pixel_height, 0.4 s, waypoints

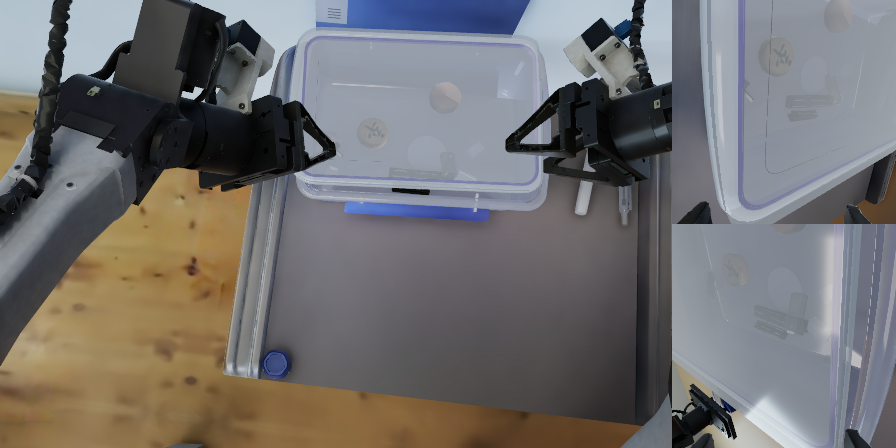R 197 628 222, -68 74 0, 73 67 -11, 63. L -35 628 219, 63 77 13, 77 -63 1, 64. Camera 744, 0 97 23, 100 0 0

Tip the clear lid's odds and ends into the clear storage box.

R548161113501497501501 L290158119499500499501
